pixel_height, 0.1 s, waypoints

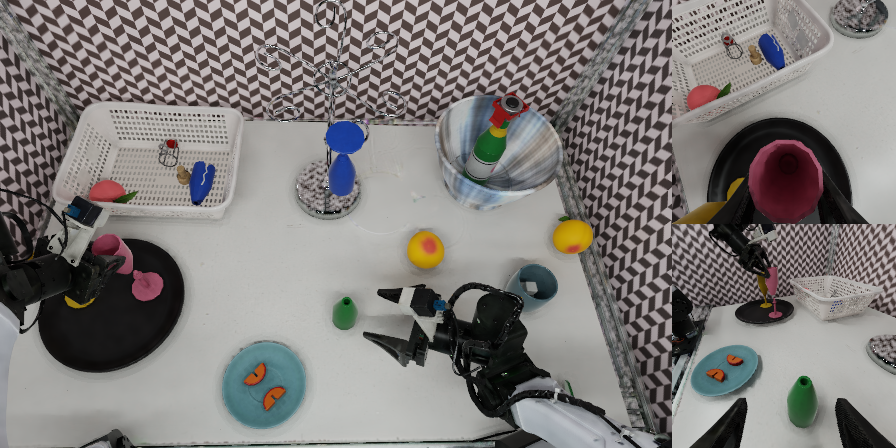R 93 715 235, -92 18 34, 35 1 94, 71. L -349 685 321, 30 71 64, 88 6 -48, 47. Camera 851, 3 87 49, 100 -3 0

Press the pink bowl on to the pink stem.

R379315136500500499501 L109254166501500498456
